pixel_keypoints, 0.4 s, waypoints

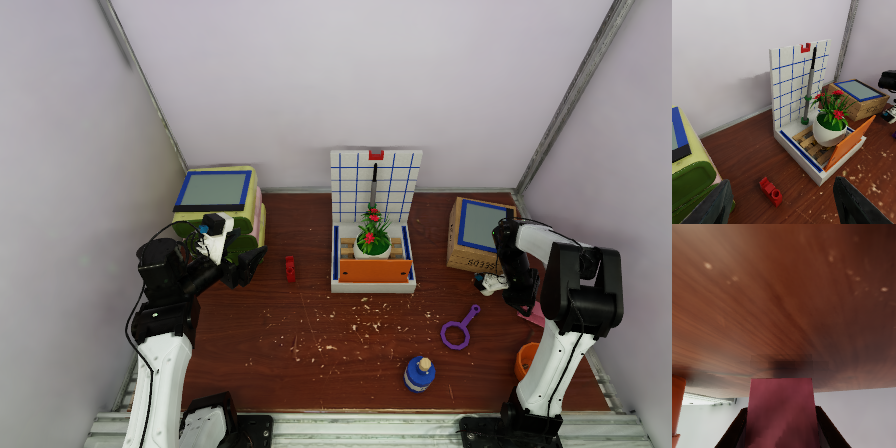R 500 214 902, 45 78 44, 51 -63 59, 39. L -182 38 716, 59 -48 65, 80 46 -39, 72. Camera 883, -1 -63 -78

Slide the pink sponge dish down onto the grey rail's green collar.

R695561442682623467691606457 L365577500428542502399513499
